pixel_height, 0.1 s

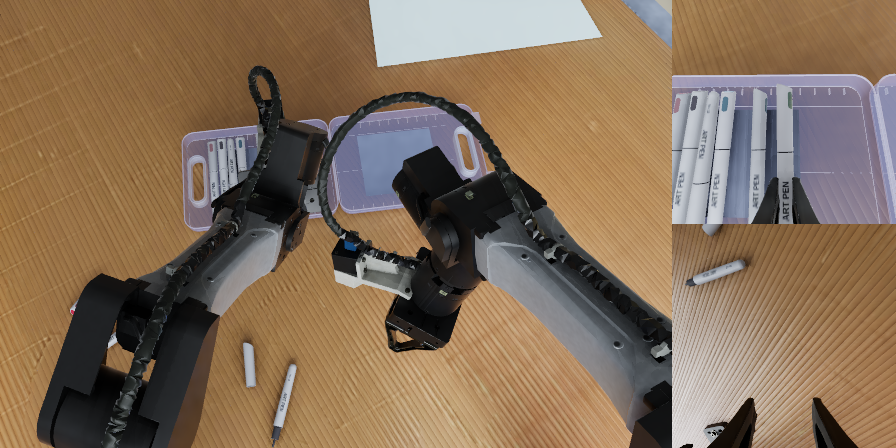R 78 708 169, -29 93 -23, 38 33 86, 41. L -78 766 400, -10 75 65, 99 1 14, 11. Camera 798, 0 92 39, 100 0 0

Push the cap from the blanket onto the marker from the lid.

R410336084498500494501 L281177026501500500489
